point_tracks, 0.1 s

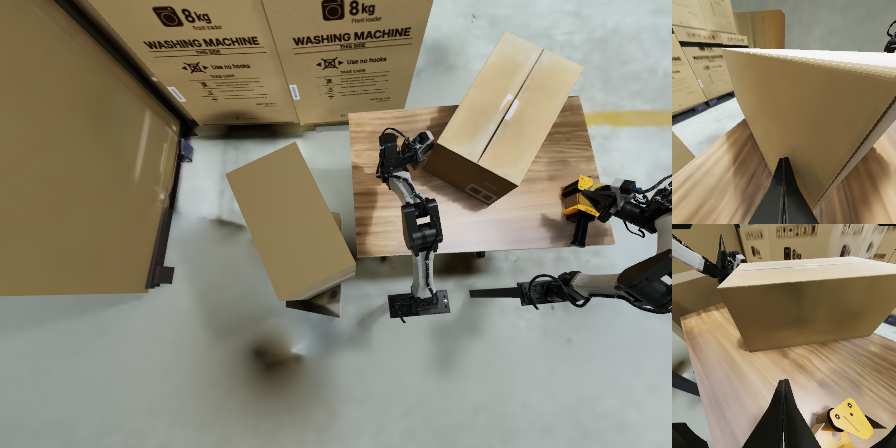R 781 -96 1010, -69 -51 51, 66 -74 15, 0. L 333 -271 1127, 90 -38 18, 42 87 -25, 0. Camera 1193, -5 -22 -97
0: (630.3, 212.3, 0.948)
1: (584.2, 195.7, 1.008)
2: (587.7, 191.0, 1.011)
10: (401.6, 158.2, 1.104)
11: (432.9, 148.6, 1.124)
12: (430.0, 143.9, 1.129)

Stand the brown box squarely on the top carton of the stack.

0: (630.3, 212.3, 0.948)
1: (584.2, 195.7, 1.008)
2: (587.6, 191.1, 1.011)
10: (413.5, 166.3, 1.072)
11: (446.1, 159.2, 1.094)
12: (443.5, 154.2, 1.099)
